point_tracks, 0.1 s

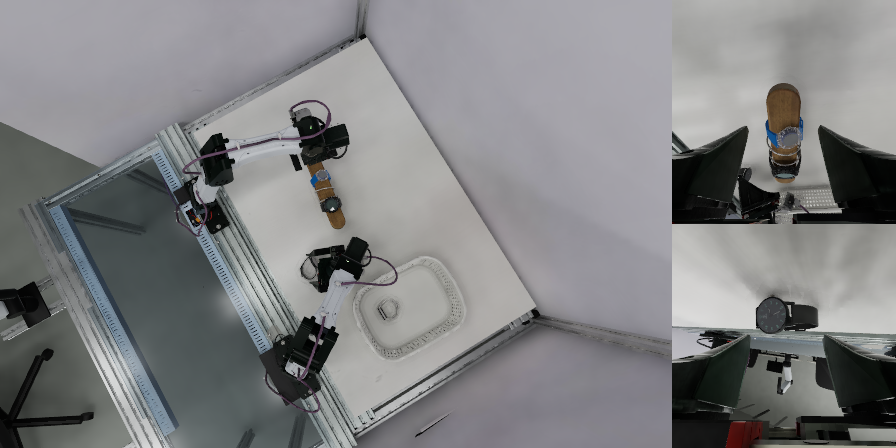R -74 143 1340, -41 1 91, 11 99 4, 85. L -70 -202 1300, -10 -11 99, 93 -36 6, 83. Camera 1397, 1 -12 -99
0: (327.9, 271.8, 1.230)
1: (311.3, 252.1, 1.337)
2: (315.1, 284.1, 1.342)
10: (315.9, 157.9, 1.182)
11: (329.2, 153.8, 1.303)
12: (298.4, 165.5, 1.297)

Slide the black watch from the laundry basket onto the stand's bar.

0: (327.5, 272.0, 1.231)
1: (310.8, 252.3, 1.338)
2: (314.8, 284.3, 1.343)
10: (315.9, 157.9, 1.182)
11: (329.3, 153.7, 1.303)
12: (298.2, 165.6, 1.297)
